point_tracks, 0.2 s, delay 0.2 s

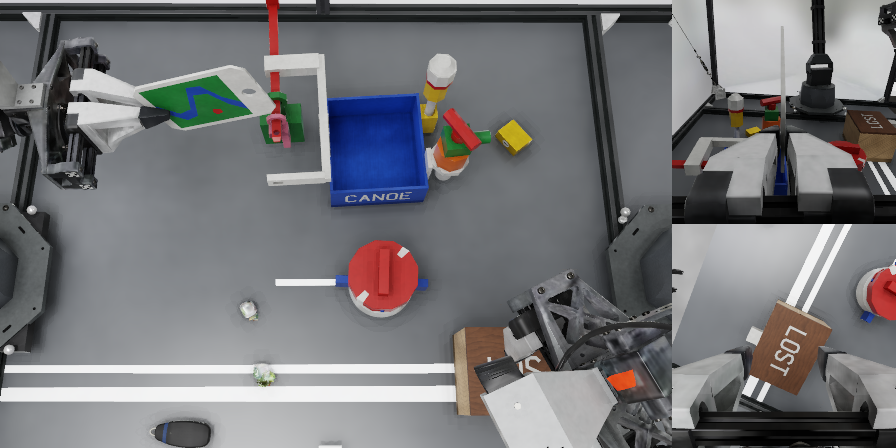R 169 143 524, -22 38 90, -44 -86 25, 52. L -179 -115 616, 100 -5 -5, 3 94 -33, 3. Camera 821, -1 -29 -96
0: (623.5, 368.1, 0.416)
1: (555.4, 431.1, 0.515)
2: (511.8, 353.3, 0.533)
10: (41.5, 116.1, 0.622)
11: (157.2, 119.6, 0.613)
12: (158.7, 99.5, 0.620)

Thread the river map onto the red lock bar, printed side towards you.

0: (623.4, 367.9, 0.417)
1: (555.7, 431.5, 0.515)
2: (511.5, 352.7, 0.534)
10: (61.1, 157.4, 0.708)
11: (164.8, 161.3, 0.706)
12: (165.5, 145.4, 0.712)
